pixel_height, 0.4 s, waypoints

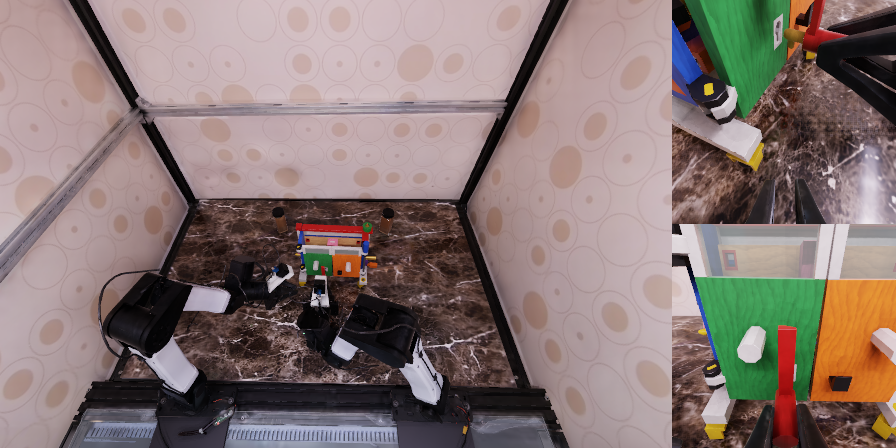R -49 790 426, 5 8 100, 100 1 -5, 15. L -150 838 429, 82 50 28, 35 -4 -94, 17. Camera 885, -1 77 64, 100 1 0

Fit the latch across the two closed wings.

R324283095500500500485 L293290047500500500501
